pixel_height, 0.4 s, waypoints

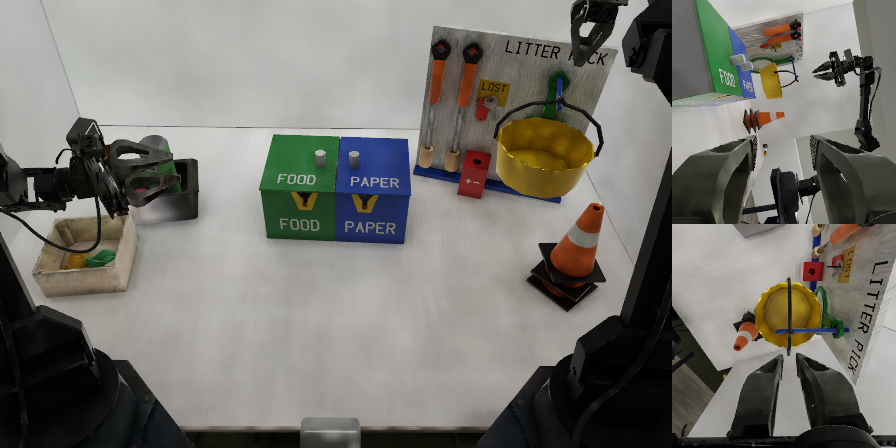R 353 351 709, -1 100 0, 31 0 95, 14. L -253 479 609, 97 0 24, 5 -98 -20, 43. Camera 697, 0 70 72, 100 0 0

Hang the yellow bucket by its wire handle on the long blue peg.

R579056342499501500499 L168169219500500500502
